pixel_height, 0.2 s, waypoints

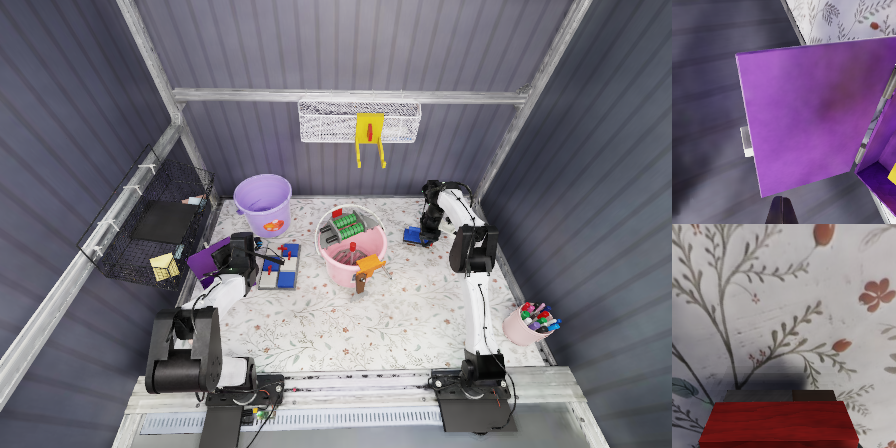R 348 841 639, 0 100 -3, -22 -3 -97, 56. L -362 725 476, -72 44 53, 28 89 -36, 0. Camera 878, 1 76 64, 100 -1 0

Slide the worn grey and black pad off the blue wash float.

R424238030503500501459 L219257152500500500500
